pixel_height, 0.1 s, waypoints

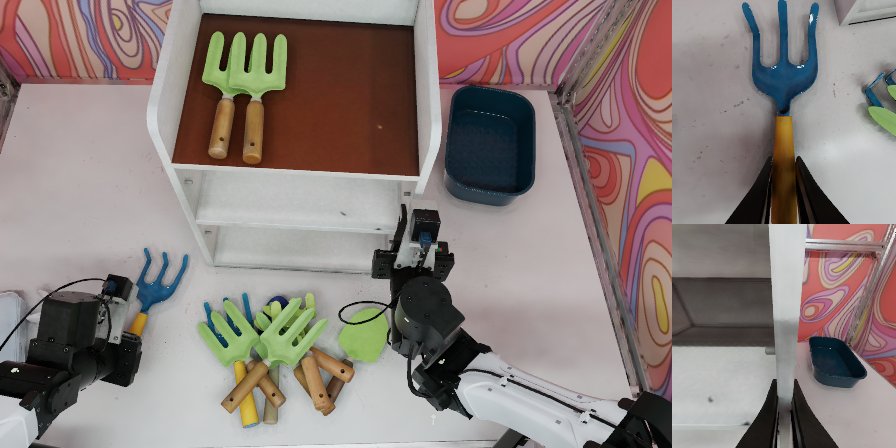R 133 655 357, 4 5 100, 100 1 -4, 12. L -287 844 217, 13 88 46, 97 -1 -25, 24. Camera 867, 4 89 46, 100 -5 0

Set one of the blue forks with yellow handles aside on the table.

R409214212500500499496 L128348017496501502498
